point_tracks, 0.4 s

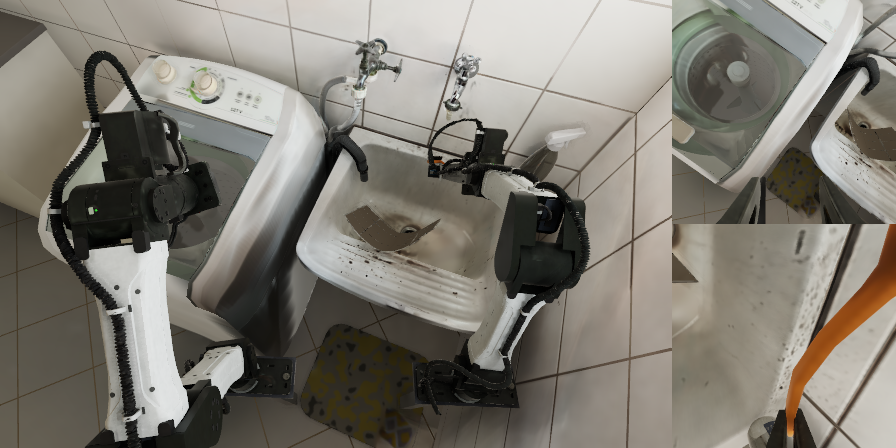R 356 -133 954, 24 -18 95, 3 -98 -20, 5. L -224 -58 602, -4 -18 98, 96 -28 -2, 39. Camera 1140, -1 -48 -88
0: (479.7, 174.9, 0.840)
1: (473.3, 177.2, 0.957)
2: (474.4, 167.5, 0.952)
10: (168.6, 196.3, 0.484)
11: (216.0, 182.9, 0.602)
12: (181.3, 193.3, 0.603)

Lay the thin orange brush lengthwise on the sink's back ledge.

0: (488.0, 161.0, 0.856)
1: (489.1, 170.5, 0.967)
2: (489.9, 162.8, 0.965)
10: (143.5, 213.4, 0.457)
11: (181.2, 180.5, 0.569)
12: (140.8, 190.5, 0.560)
